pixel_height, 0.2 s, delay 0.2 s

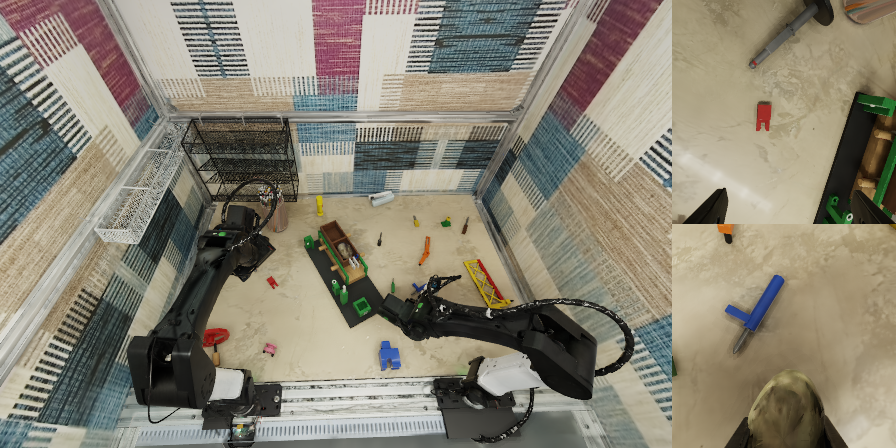R 255 829 331, 35 76 55, 86 -4 -50, 39. L -227 701 428, 3 92 39, 68 -30 67, 75. Camera 889, 0 78 63, 100 0 0

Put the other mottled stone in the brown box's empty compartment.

R421308066503501503461 L258260187500500500499
